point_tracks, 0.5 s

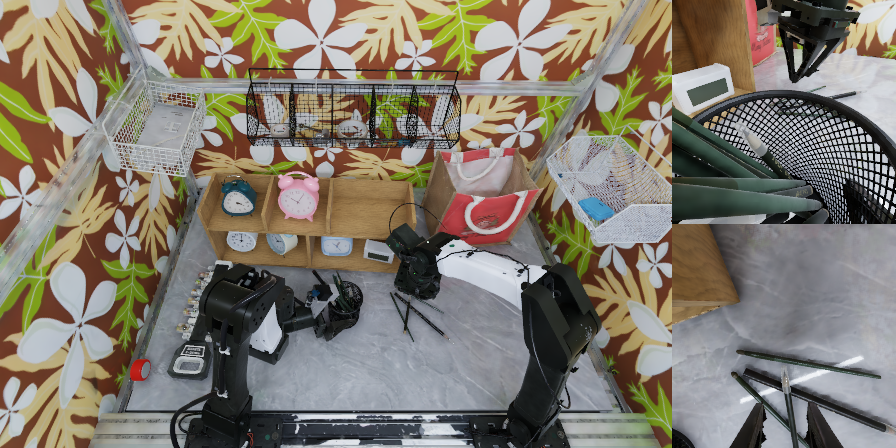R 202 175 911, 5 47 88, 93 31 -22, 30. L 21 214 895, 92 -14 37, 35 71 -60, 83. Camera 872, 1 -64 -77
0: (420.1, 275.1, 0.805)
1: (403.4, 287.3, 0.917)
2: (422.1, 294.0, 0.906)
10: (299.9, 317.9, 0.850)
11: (352.0, 324.5, 0.864)
12: (337.2, 290.2, 0.926)

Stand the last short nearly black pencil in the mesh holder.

0: (418.1, 276.1, 0.809)
1: (402.4, 290.1, 0.918)
2: (421.0, 297.3, 0.905)
10: (300.0, 317.9, 0.850)
11: (351.6, 323.6, 0.866)
12: (337.6, 291.1, 0.925)
